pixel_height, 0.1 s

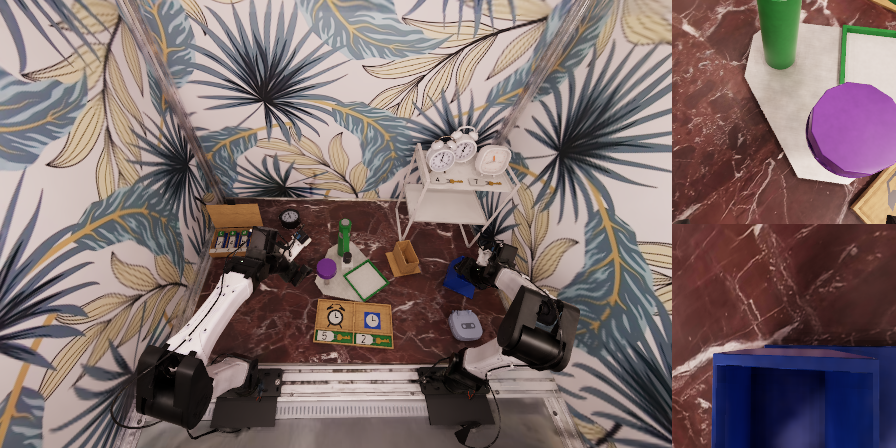R 489 825 438, -7 83 55, 81 37 -46, 51. L -97 708 402, 51 72 47, 69 -2 -73, 87. Camera 887, 2 79 62, 100 -3 0

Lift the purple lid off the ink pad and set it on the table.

R463271062500500500486 L313268179505515497501
